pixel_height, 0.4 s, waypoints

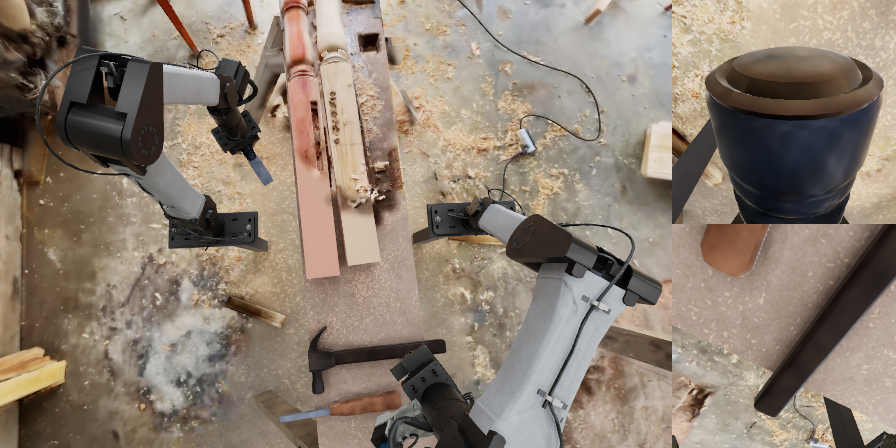R 153 573 -184, 2 100 4, -60 -2 80, 91. L -238 794 323, -1 100 -7, 82 5 56, 33. Camera 1257, 0 99 15, 100 0 0

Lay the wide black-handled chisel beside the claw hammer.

R449385693496476502501 L245137525505518498467
